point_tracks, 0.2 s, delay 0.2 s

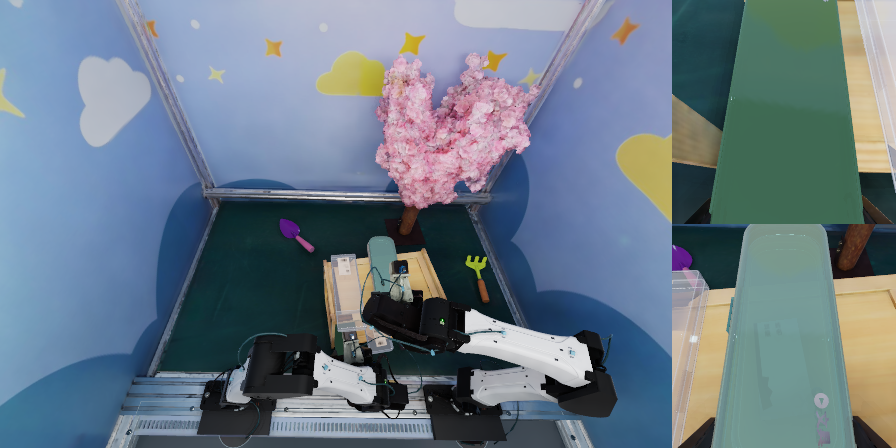R 140 179 701, -4 -18 98, 100 -2 4, 75. L 35 377 809, -17 -12 98, 98 -13 15, 70. Camera 899, 2 -64 -77
0: (404.1, 318.6, 0.583)
1: (372.2, 294.8, 0.699)
2: (409.0, 293.7, 0.703)
10: (357.8, 379.1, 0.692)
11: (362.6, 348.6, 0.816)
12: (332.9, 354.8, 0.803)

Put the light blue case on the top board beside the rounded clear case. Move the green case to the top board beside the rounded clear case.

0: (407.6, 319.0, 0.572)
1: (378.3, 293.5, 0.688)
2: (410.2, 292.8, 0.690)
10: (360.3, 382.2, 0.680)
11: (362.5, 350.1, 0.803)
12: (337.5, 355.2, 0.792)
